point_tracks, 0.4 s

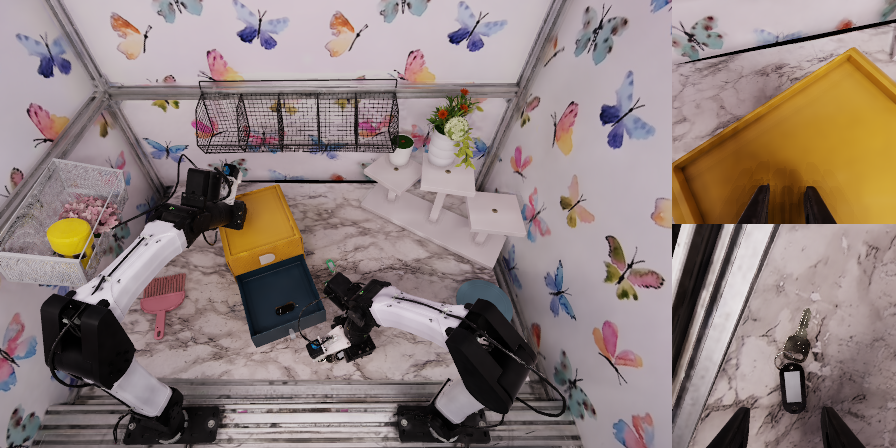R 23 311 828, -22 70 68, -42 -70 58, 45. L -251 -36 867, 18 -12 98, 97 20 -15, 21. Camera 893, 0 -62 -78
0: (358.4, 325.7, 0.746)
1: (351.2, 361.6, 0.809)
2: (339.8, 337.5, 0.847)
10: (214.7, 214.5, 0.749)
11: (246.5, 211.6, 0.864)
12: (232.1, 208.6, 0.870)

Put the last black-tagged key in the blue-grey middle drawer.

0: (357.2, 325.8, 0.763)
1: (349.8, 360.9, 0.826)
2: (339.0, 336.9, 0.864)
10: (215.2, 221.6, 0.760)
11: (245.8, 222.0, 0.876)
12: (231.8, 219.0, 0.882)
